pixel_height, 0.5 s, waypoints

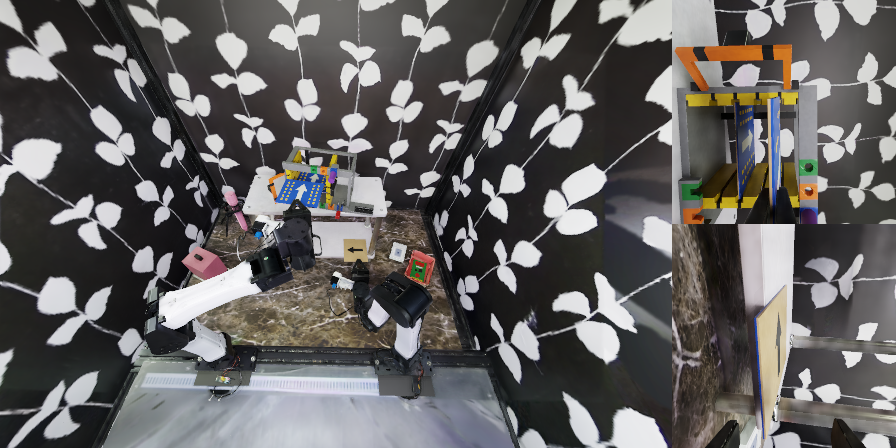R 109 823 455, 0 15 99, 1 -99 15, 54. L -101 443 437, -19 0 98, 1 -100 0, 3. Camera 908, 2 77 64, 100 -2 0

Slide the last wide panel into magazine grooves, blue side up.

R357263086501499500501 L298201466501503498497
